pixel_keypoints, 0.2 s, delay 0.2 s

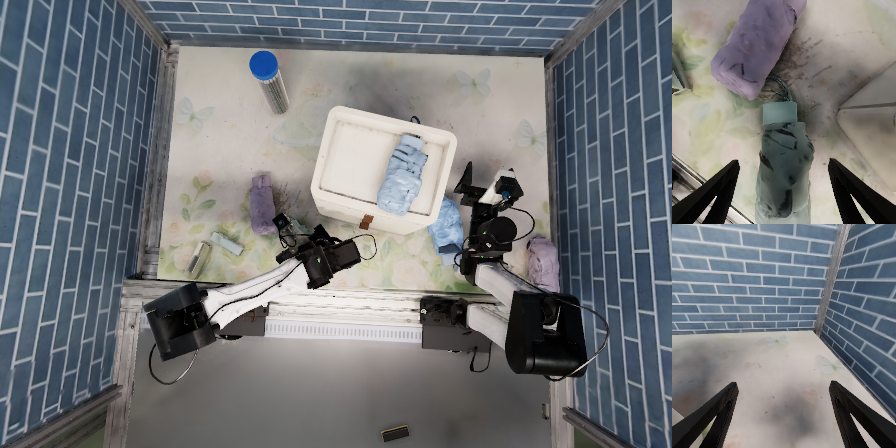R 373 -129 796, 20 -96 20, 98 19 -8, 92. L -88 50 856, -23 -26 94, 80 -60 3, 89. Camera 926, -1 -11 -99

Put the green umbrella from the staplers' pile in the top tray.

R647491500 L475550539487507532452544538
